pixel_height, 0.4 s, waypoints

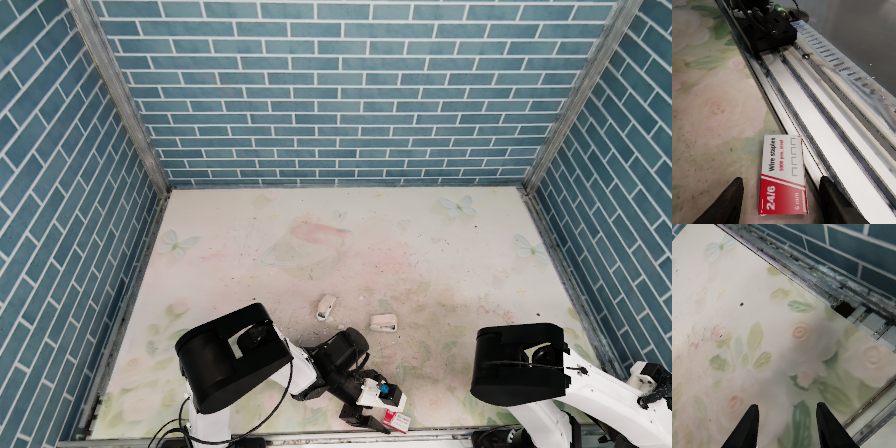R 513 780 241, 22 68 70, 74 35 -57, 41. L 124 867 215, 78 53 -34, -40 0 -92, 56. Camera 880, 1 77 64, 100 -2 0

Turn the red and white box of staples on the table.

R593390100500500500499 L389416013500500500492
